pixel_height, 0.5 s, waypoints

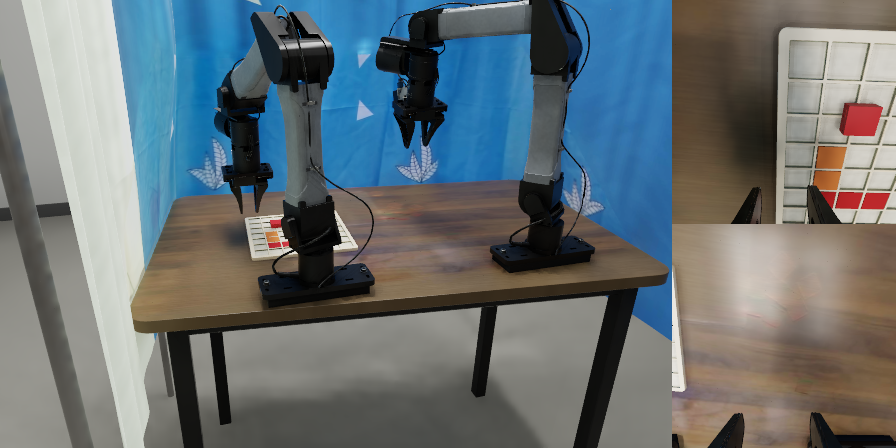R 177 290 1138, -1 99 15, 95 -4 31, 43. L -187 414 1058, -1 100 2, 97 1 26, 31. Camera 482, 0 39 92, 100 0 0

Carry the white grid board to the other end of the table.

R357182112482510497487 L250223037496504497499
